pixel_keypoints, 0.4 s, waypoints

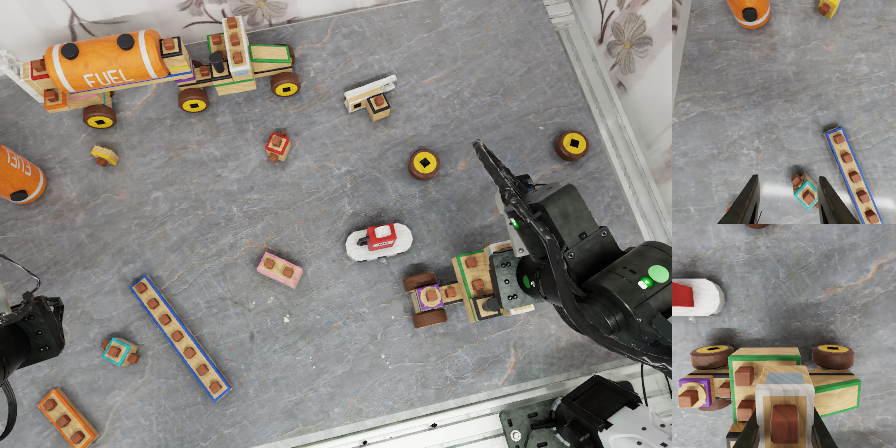R 229 58 638, -7 0 100, 98 -21 7, 31. L -373 110 596, -16 -23 96, 95 -31 8, 43. Camera 759, 0 -27 -96

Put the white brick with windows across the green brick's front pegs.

R715577500661565501675561498 L153702500231618500177644499
